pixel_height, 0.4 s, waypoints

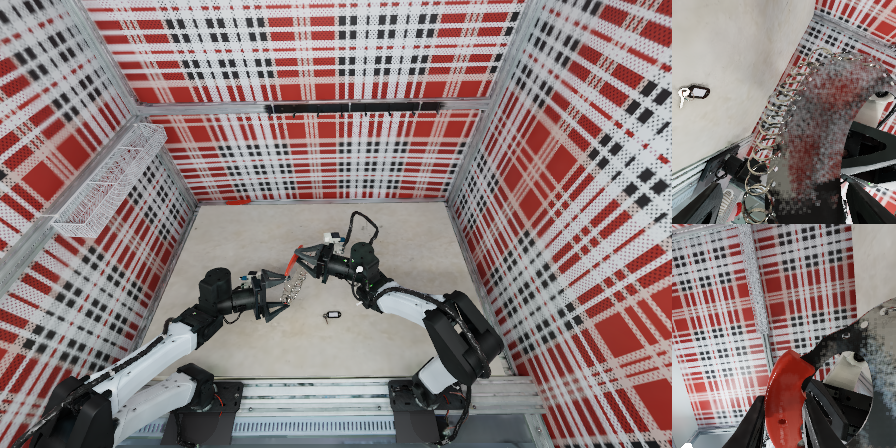R -110 631 413, -96 -3 28, -8 98 -16, 28. L -153 711 347, 90 28 34, 9 -88 47, 88. Camera 894, -1 77 64, 100 2 0

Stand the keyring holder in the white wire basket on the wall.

R300256263500500500481 L290289185502499498501
